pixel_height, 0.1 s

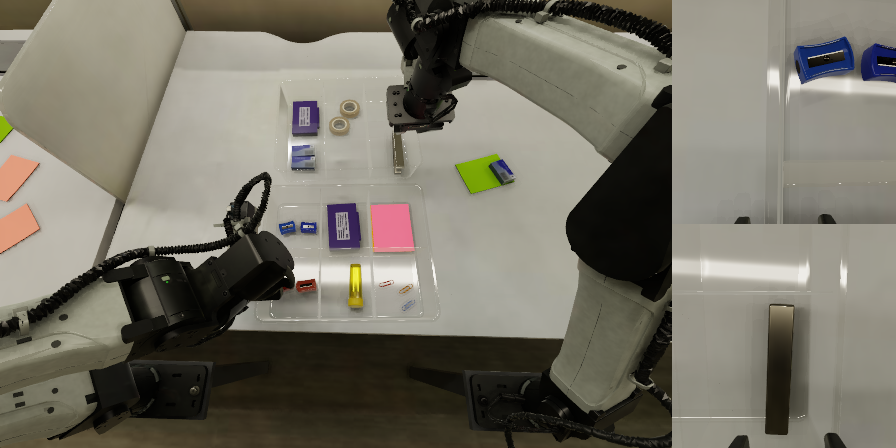R 131 435 389, 1 96 28, 100 -3 5, 34. L -129 500 143, 10 86 50, 99 -13 2, 30. Camera 544, -1 91 40, 100 1 0

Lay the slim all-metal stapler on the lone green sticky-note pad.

R407134101492503496499 L266266043500500500501
